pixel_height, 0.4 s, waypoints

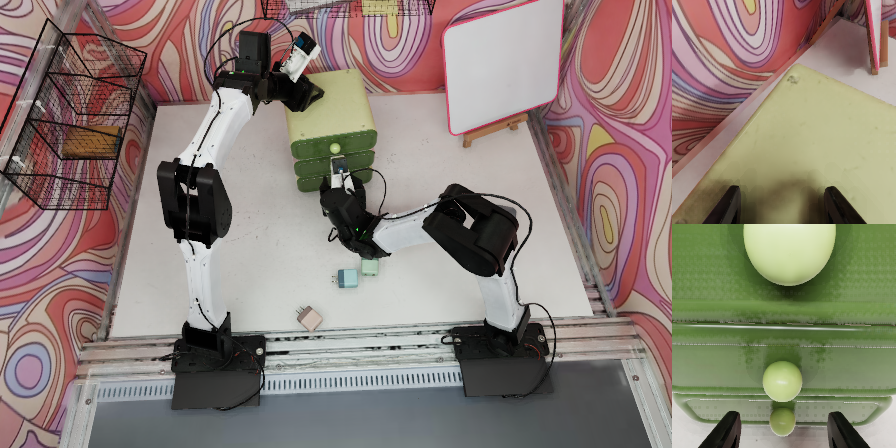R -13 832 570, -16 29 94, 99 -2 17, 52. L -69 689 728, 63 56 55, 65 1 -76, 51. Camera 933, -2 88 47, 100 2 0

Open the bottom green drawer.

R339191074500499502499 L312091234496499501499
